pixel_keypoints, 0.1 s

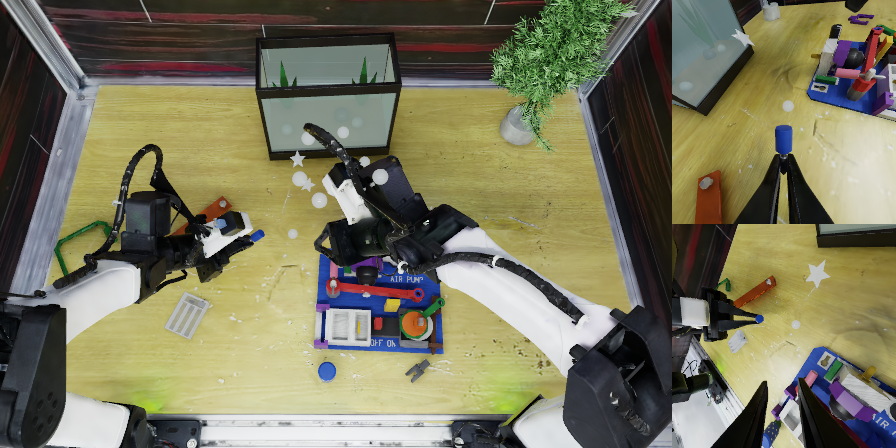R -12 29 768, -63 11 77, 74 -22 64, 31. L -163 33 848, 73 -11 67, 36 90 -25, 6. Camera 857, 1 -42 -91

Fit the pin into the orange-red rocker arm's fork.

R544517500481532502503521498 L376529505445530479444514475
